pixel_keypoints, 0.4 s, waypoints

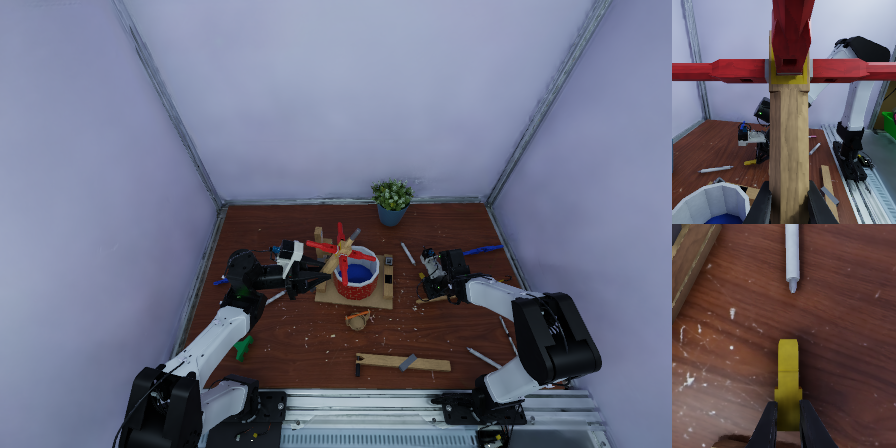R 309 202 944, -12 20 97, 95 -24 17, 18. L -25 113 672, 100 -9 -1, 6 73 -68, 24. Camera 895, -3 -64 -77

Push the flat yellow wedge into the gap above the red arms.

R612586485591586488596584485 L440578500490577512489565488
